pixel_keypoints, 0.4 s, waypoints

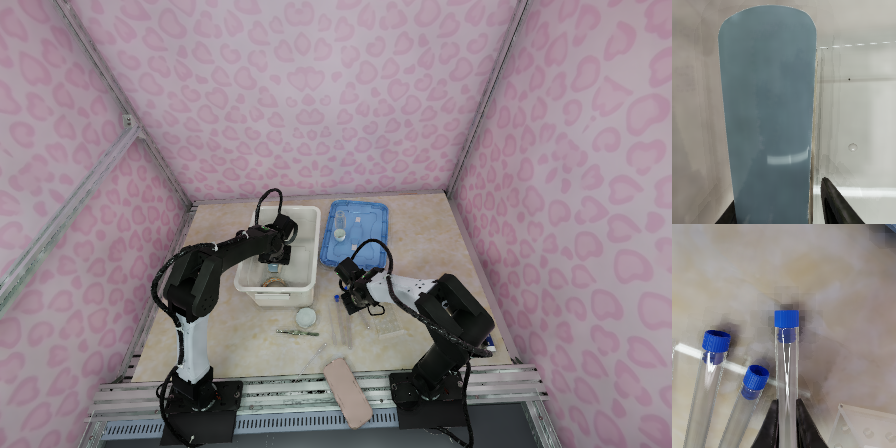R 65 259 918, -8 44 90, 90 -35 25, 13. L -215 127 1017, -13 34 93, 99 11 10, 48. Camera 896, -3 -63 -77

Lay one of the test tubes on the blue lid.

R529578460519595467525592463 L434532401446548411429546413
